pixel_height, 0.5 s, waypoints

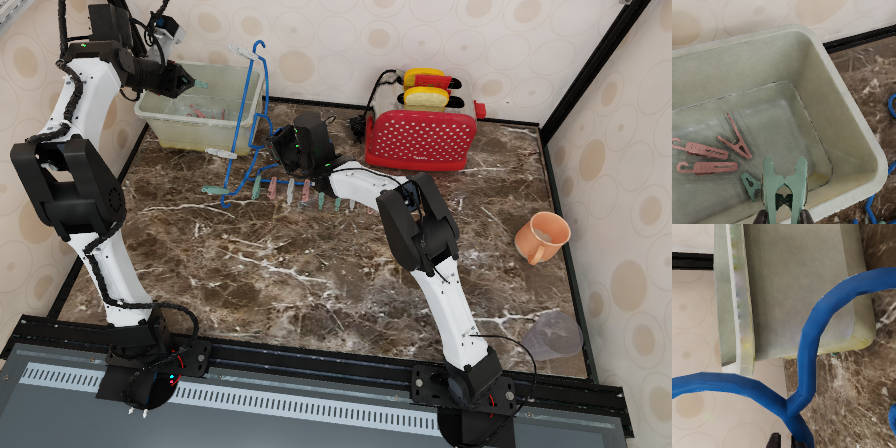R -145 709 650, -72 32 61, 29 94 -15, 6. L -312 596 717, 41 66 63, 88 -11 -47, 15. Camera 837, 2 86 51, 100 -3 0

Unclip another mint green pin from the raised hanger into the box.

R267141128500500500494 L194077206506493509485
